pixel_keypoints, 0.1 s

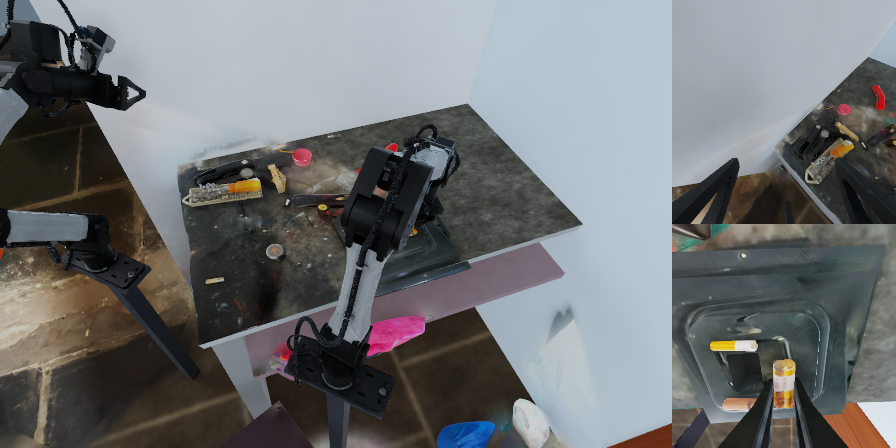R 180 2 958, -4 51 86, 95 -23 18, 20. L -475 -303 888, 37 -24 90, 90 32 -29, 94. Camera 806, 0 -63 -77

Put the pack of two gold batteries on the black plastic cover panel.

R585459501567502502579498501 L238293500
